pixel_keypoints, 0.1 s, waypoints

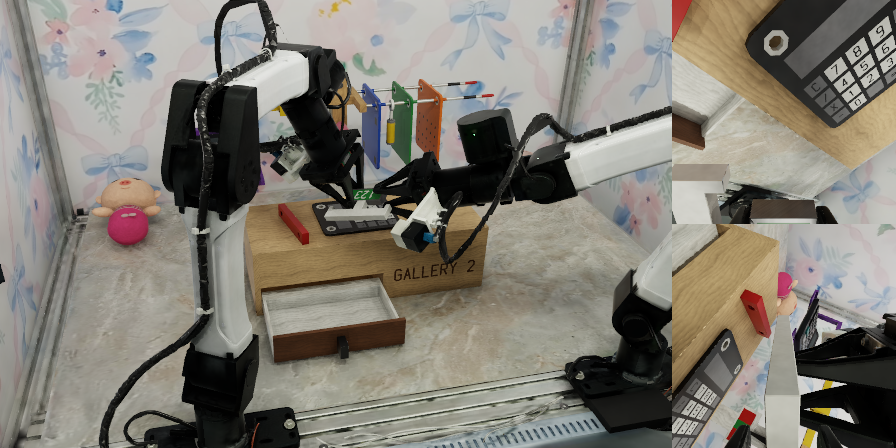R 78 -42 1041, -86 10 50, -42 -71 -57, 34. L 25 -49 1073, 42 71 57, 41 -71 58, 30. Camera 701, 0 -87 -49

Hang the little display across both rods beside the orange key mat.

R616444506551475506539440509 L483367500518448492514460508
